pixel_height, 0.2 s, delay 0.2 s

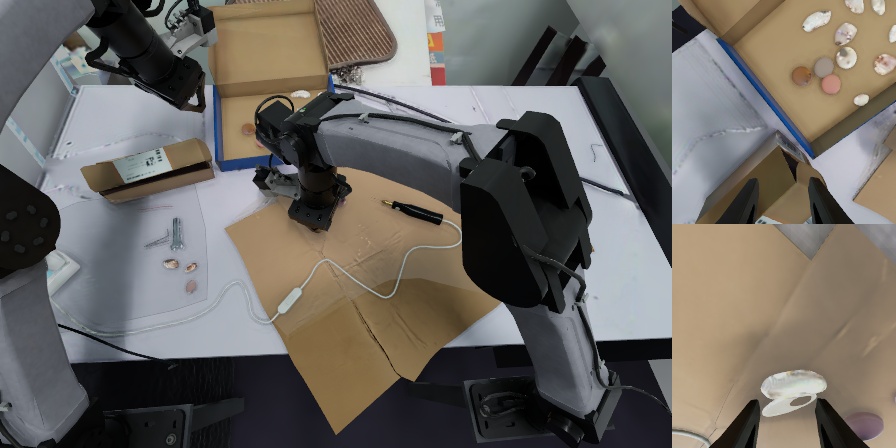R -15 546 271, 0 100 1, 36 0 93, 42. L -233 409 420, 9 96 27, 87 6 -49, 38. Camera 564, 3 90 43, 100 -3 0

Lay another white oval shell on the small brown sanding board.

R318218014500499500491 L189100155500500500499
